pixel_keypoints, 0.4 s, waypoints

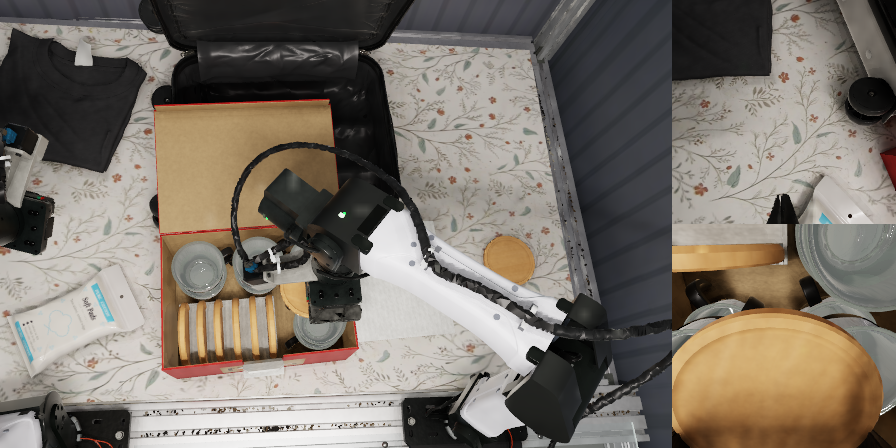R -13 84 762, -11 36 93, -9 -93 35, 89. L -394 -23 716, 3 -21 98, 97 24 3, 0. Camera 886, 12 -35 -93

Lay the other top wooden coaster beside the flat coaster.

R524520475511617479508509478 L151503500216477500202472500
